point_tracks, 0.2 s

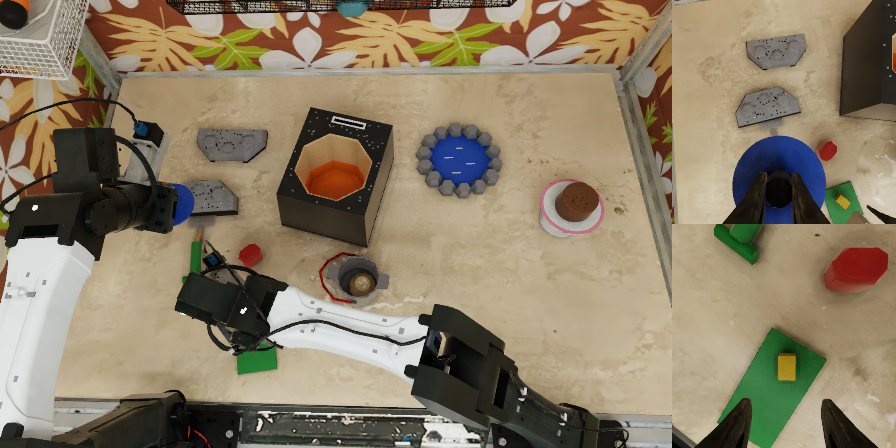R -143 151 814, -18 14 97, 78 -58 23, 52. L -263 -39 744, 13 -15 98, 98 18 -11, 20. Camera 866, -5 -40 -91
0: (252.5, 316.1, 0.697)
1: (233.9, 326.1, 0.806)
2: (268.8, 300.0, 0.822)
10: (122.0, 207.8, 0.626)
11: (178.3, 201.3, 0.742)
12: (154.0, 196.7, 0.746)

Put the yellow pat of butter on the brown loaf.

0: (249.3, 314.1, 0.715)
1: (230.0, 321.6, 0.824)
2: (265.2, 297.3, 0.840)
10: (122.0, 207.8, 0.626)
11: (172.2, 200.1, 0.743)
12: (160.1, 197.8, 0.745)
